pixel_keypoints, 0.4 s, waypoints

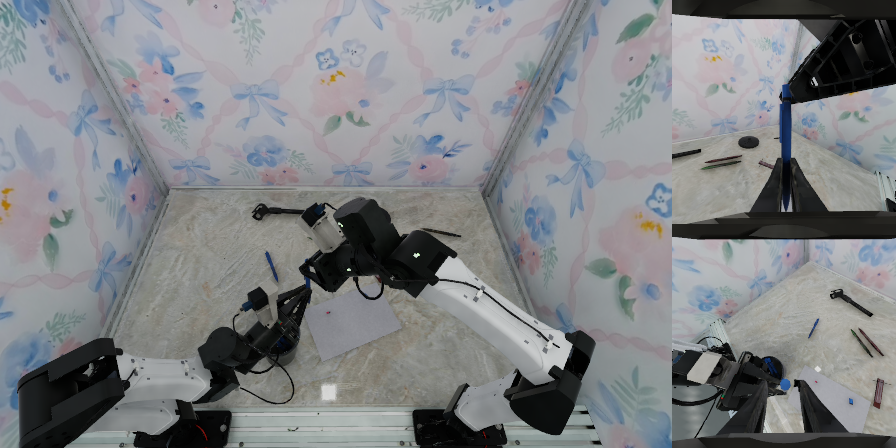R -50 80 668, -70 15 69, 57 -47 68, 35. L -65 142 713, 68 -68 27, 67 44 -59, 9. Camera 888, 1 -63 -78

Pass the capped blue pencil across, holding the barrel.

R522566520467584514485558519 L428666500473604504466597496
